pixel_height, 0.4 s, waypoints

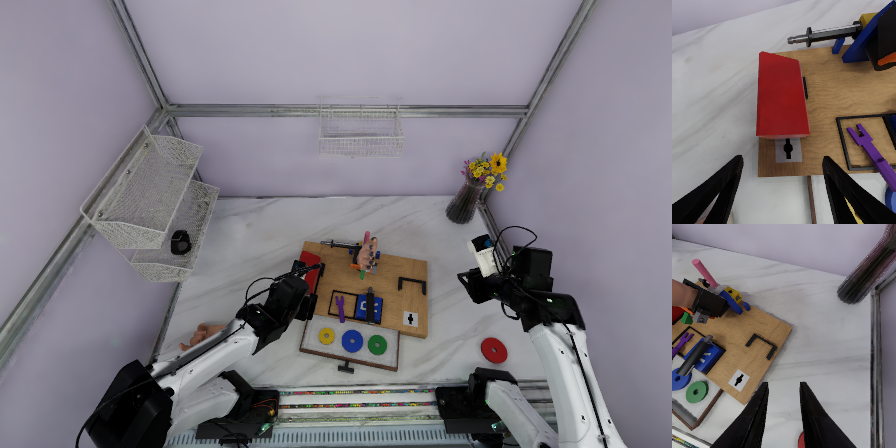R 347 664 378, -23 70 67, 95 0 33, 30. L -100 781 382, 13 70 70, 96 7 -25, 82. Camera 883, 1 77 63, 100 -1 0

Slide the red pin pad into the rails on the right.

R468275219500500500501 L300289105505493490501
